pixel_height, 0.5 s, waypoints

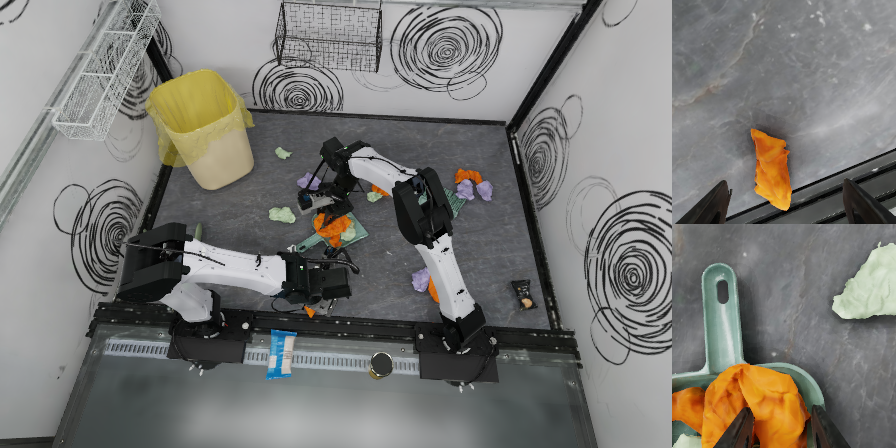R -28 905 520, -41 88 -24, -46 3 89, 36. L -38 887 283, 15 96 24, 89 -2 -46, 71. Camera 945, 1 88 48, 100 -1 0

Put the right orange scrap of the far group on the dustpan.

R324213049502501505464 L317300011497496503501
